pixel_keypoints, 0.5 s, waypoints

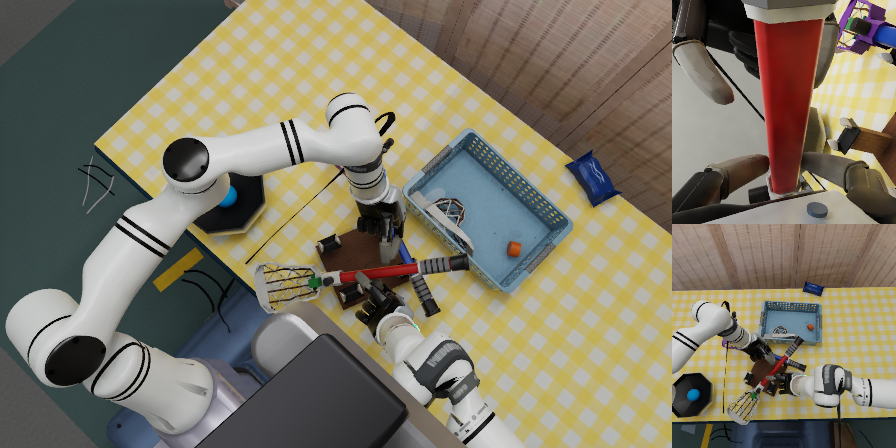R 46 91 935, -56 -76 33, 33 17 93, 22, tips -10 77 128, -9 123 134, -15 89 80, -33 88 75, -52 93 72. L 92 59 914, 5 100 7, 31 -8 95, 40, tips -7 70 130, -5 133 138, 5 90 80, 22 91 75, 41 97 72. Camera 1110, 0 -23 -97

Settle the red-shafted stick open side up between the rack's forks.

R565659500524576511527576489t500500500i500500500r500500500 L547460505555559503548566508t500499500
